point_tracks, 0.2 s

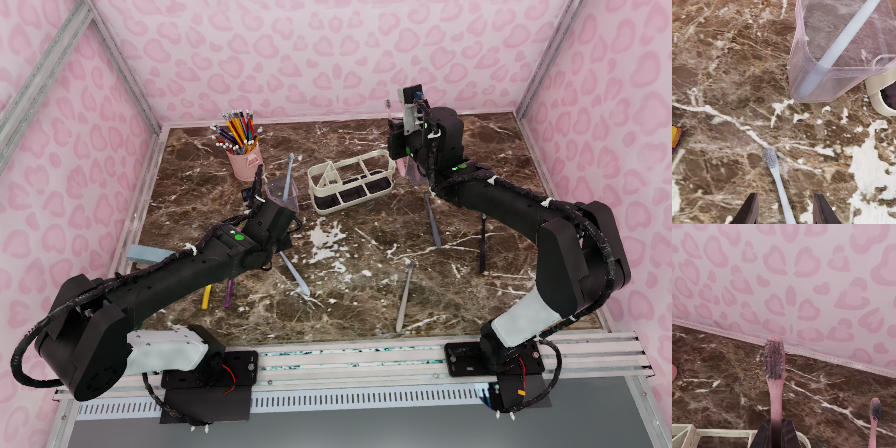R 128 -226 837, -39 -62 68, 92 -34 21, 6. L -152 21 868, -5 -16 99, 95 -32 -1, 30. Camera 847, -2 -53 -85
0: (422.4, 148.7, 0.755)
1: (388.0, 124.2, 0.834)
2: (398.4, 121.0, 0.840)
10: (262.8, 244.1, 0.750)
11: (280.7, 229.6, 0.868)
12: (260.2, 236.4, 0.868)

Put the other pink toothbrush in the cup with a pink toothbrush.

0: (432.9, 141.2, 0.773)
1: (399.0, 110.3, 0.837)
2: (406.8, 107.6, 0.841)
10: (268.7, 245.2, 0.761)
11: (281.9, 234.9, 0.883)
12: (260.6, 243.4, 0.878)
